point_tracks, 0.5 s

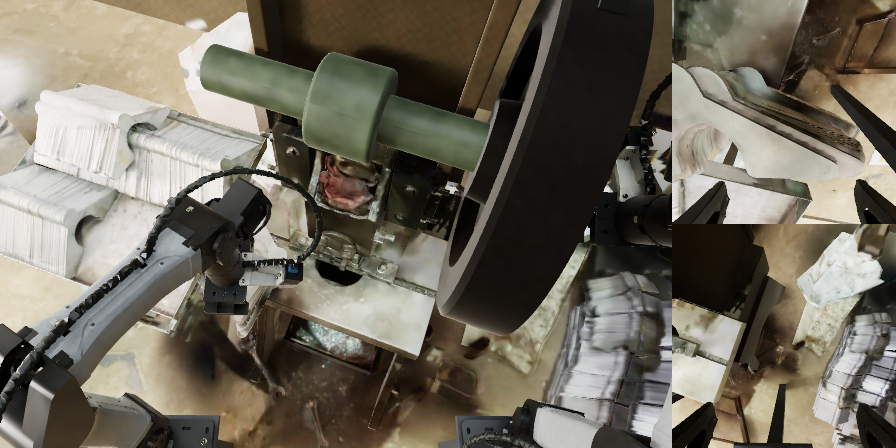R 361 -7 672, -2 -2 100, 100 3 2, 93. L -164 105 816, 1 41 91, -1 91 -41, 82. Camera 895, 1 -45 -90
0: (655.5, 220.1, 0.552)
1: (556.4, 218.0, 0.671)
2: (637.3, 220.5, 0.673)
10: (222.3, 262.3, 0.706)
11: (235.6, 316.2, 0.795)
12: (241.2, 257.7, 0.836)

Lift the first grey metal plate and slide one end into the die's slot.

10: (229.1, 261.4, 0.729)
11: (237.1, 318.3, 0.811)
12: (243.7, 262.2, 0.859)
